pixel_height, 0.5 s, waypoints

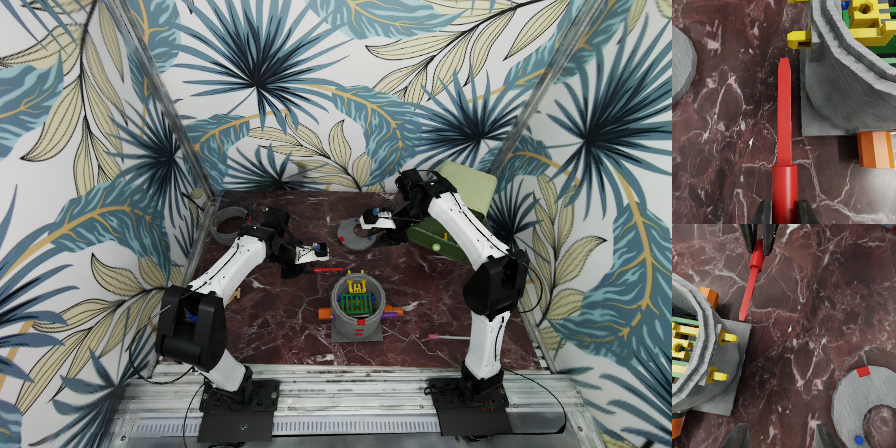R 122 674 469, -65 76 -8, -21 -7 98, 35. L -64 745 407, 58 81 8, 4 7 -100, 13. Camera 890, 1 79 61, 100 -2 0

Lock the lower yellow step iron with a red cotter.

R374239217500501500501 L310272139495501502487
